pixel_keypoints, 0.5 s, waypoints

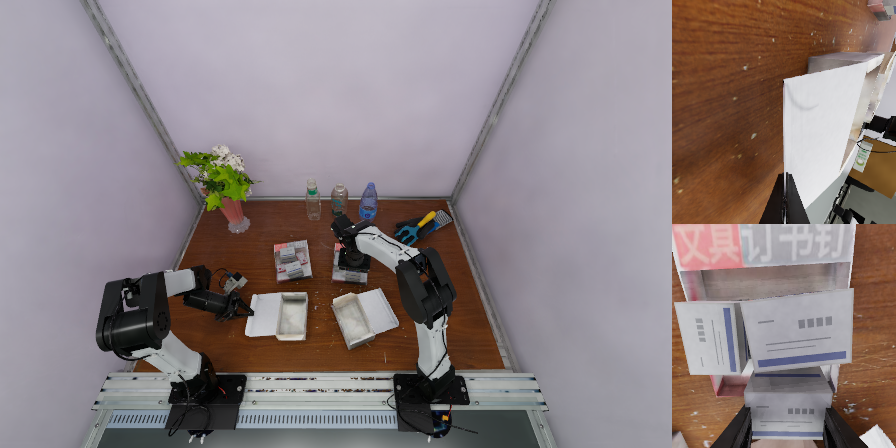R 62 155 931, 2 52 86, 99 11 -9, 48. L -276 285 855, 77 42 48, 64 -49 -58, 1. Camera 889, 0 -64 -77

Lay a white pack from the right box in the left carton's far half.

R522538457511556464525558469 L378617499415632503414634496
